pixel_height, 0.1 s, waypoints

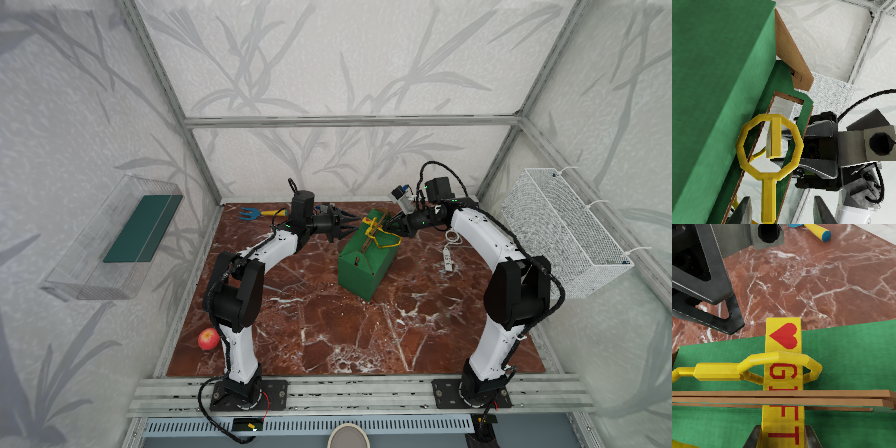R 157 666 554, -81 56 21, 45 34 83, 23. L 58 653 559, 95 21 23, 13 -94 32, 34. Camera 882, 0 76 65, 100 1 0

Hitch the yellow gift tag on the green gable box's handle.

R387227216499500499490 L356221217500500501501
